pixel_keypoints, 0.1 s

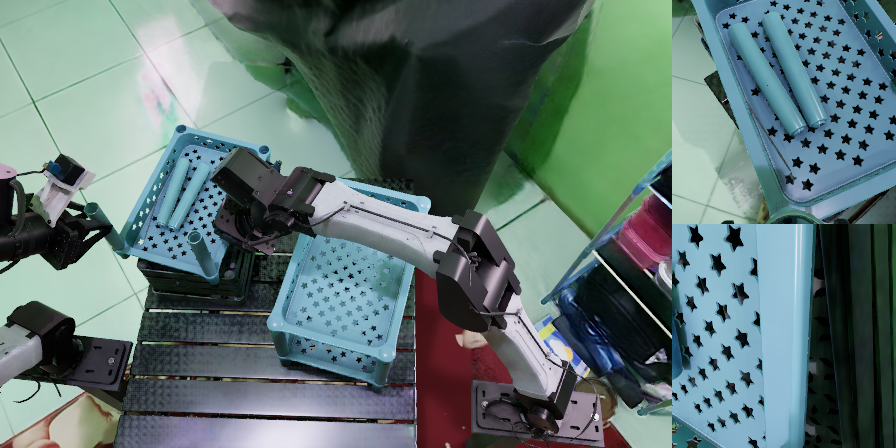R -179 21 951, -56 25 79, 78 48 40, 12. L -361 -4 860, 45 -17 87, 77 57 -29, 42. Camera 984, 0 -48 -88

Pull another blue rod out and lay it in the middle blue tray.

R426491500388515503398522497 L186515498276512495247474498
